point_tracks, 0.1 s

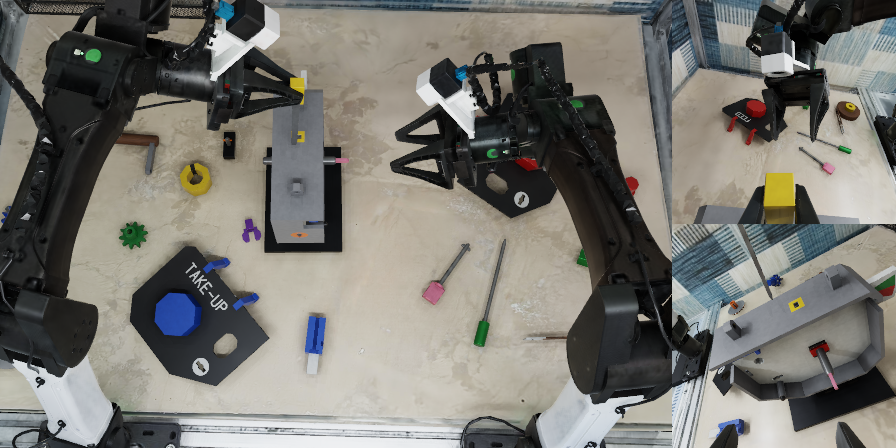R 89 -95 837, -94 9 34, 17 -74 66, 57. L -54 -153 741, 94 10 33, 6 90 -44, 14. Camera 1002, 1 -30 -95
0: (500.0, 137.7, 0.796)
1: (401.8, 170.3, 0.812)
2: (407.8, 130.9, 0.862)
10: (181.8, 71.2, 0.701)
11: (289.1, 102.2, 0.733)
12: (288.4, 78.3, 0.748)

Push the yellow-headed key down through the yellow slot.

0: (500.0, 137.7, 0.796)
1: (401.8, 170.6, 0.811)
2: (407.8, 130.6, 0.862)
10: (176.1, 73.5, 0.701)
11: (284.8, 96.0, 0.731)
12: (284.9, 80.5, 0.738)
